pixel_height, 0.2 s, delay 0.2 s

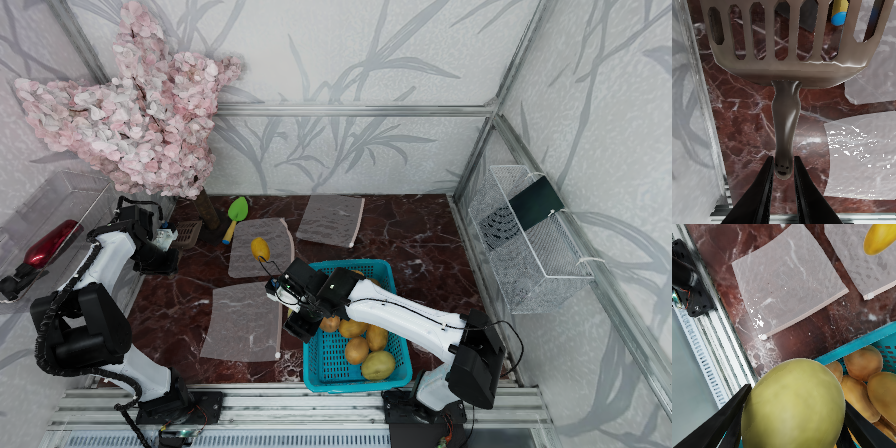R -83 724 288, -38 92 12, 42 5 91, 73. L -477 770 450, -1 98 21, 100 1 -2, 19. Camera 894, 0 78 63, 100 -1 0

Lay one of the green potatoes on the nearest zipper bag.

R279301180504499506494 L171270124500500500495
